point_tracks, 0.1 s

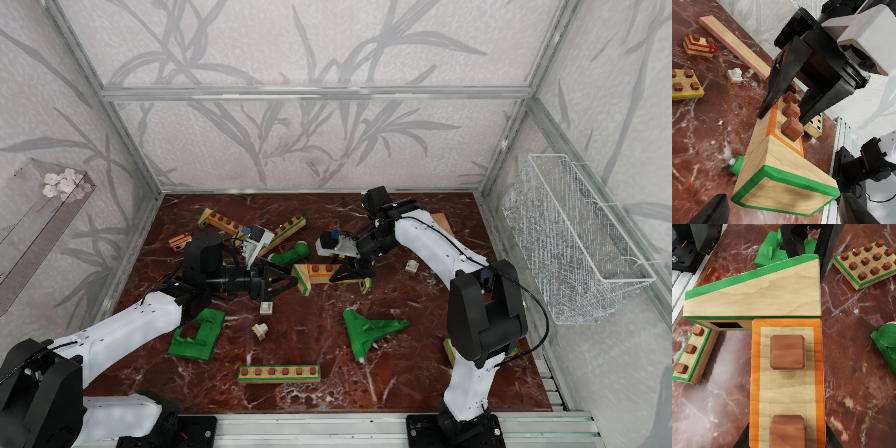R -8 112 797, -75 54 39, -21 -74 64, 31. L -102 116 758, 94 1 34, 33 13 -93, 63. Camera 876, -1 -64 -77
0: (373.6, 245.7, 0.751)
1: (334.9, 281.9, 0.781)
2: (330.5, 263.5, 0.813)
10: (232.5, 279.0, 0.717)
11: (293.6, 282.1, 0.719)
12: (285.7, 271.9, 0.796)

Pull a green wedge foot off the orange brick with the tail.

0: (373.6, 245.6, 0.751)
1: (333.5, 276.1, 0.791)
2: (331.8, 268.9, 0.804)
10: (232.4, 276.6, 0.721)
11: (292.7, 272.1, 0.727)
12: (286.0, 278.7, 0.793)
